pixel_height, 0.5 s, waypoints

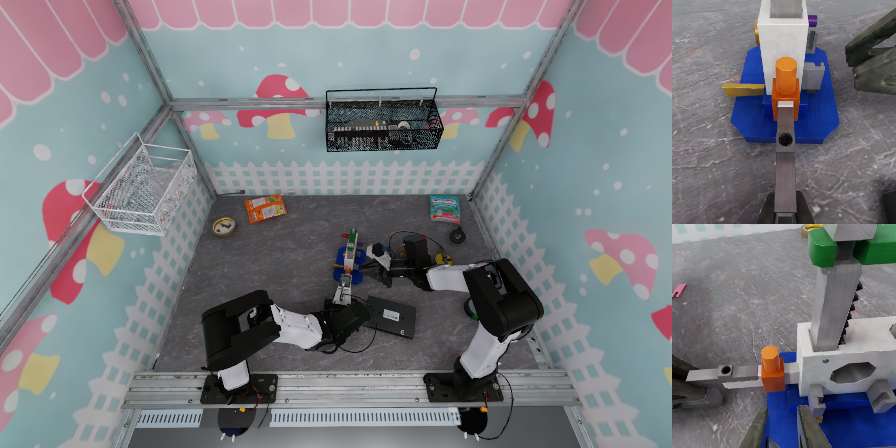R 93 793 451, -91 38 19, 22 3 98, 19. L 29 829 381, 15 50 85, 98 0 -18, 10. Camera 876, 0 78 63, 100 0 0

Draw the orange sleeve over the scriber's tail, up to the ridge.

R360269092507495512501 L344294047500500500490
